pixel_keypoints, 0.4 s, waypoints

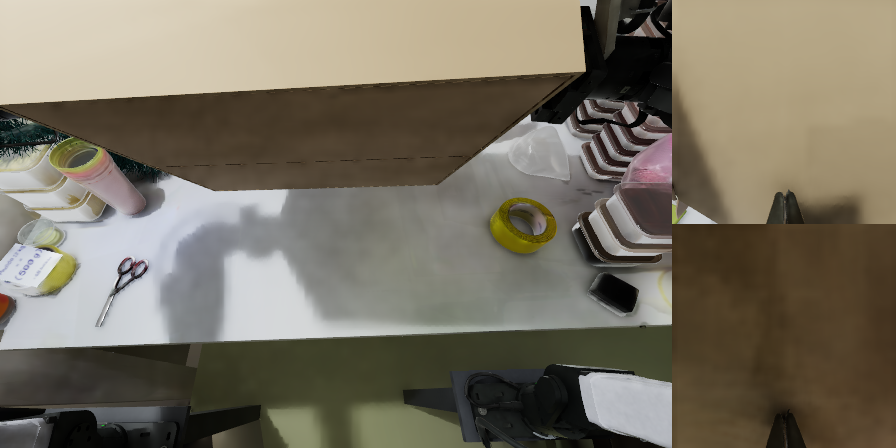R 161 -174 305, -98 -14 14, 18 -91 38, 0. L -231 -181 333, 94 -27 22, 34 85 -40, 0. Camera 542, -1 -52 -86

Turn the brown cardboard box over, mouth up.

R751285518632293510633265483 L192307463314299455311274435
